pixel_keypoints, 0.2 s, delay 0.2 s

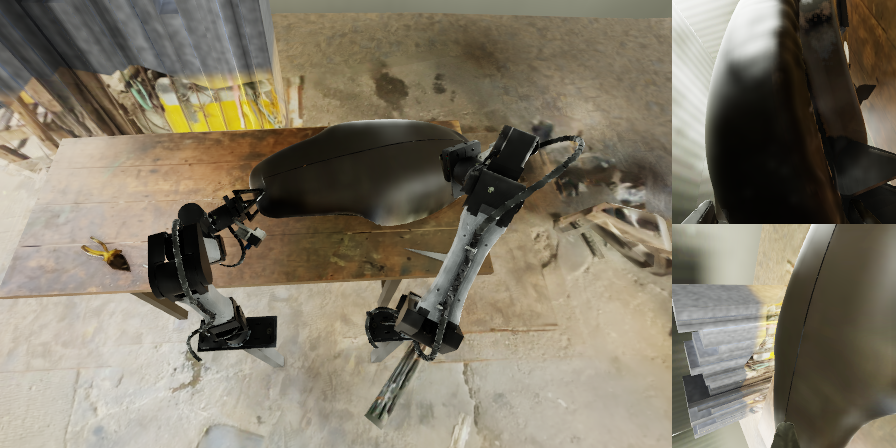R 233 -143 750, -22 -46 86, 26 82 50, 0. L -201 -73 941, 85 -49 21, -10 24 96, 72. Camera 989, 0 -46 -89

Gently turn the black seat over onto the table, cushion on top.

R639429500607395500608407500 L386491499427466509423447487
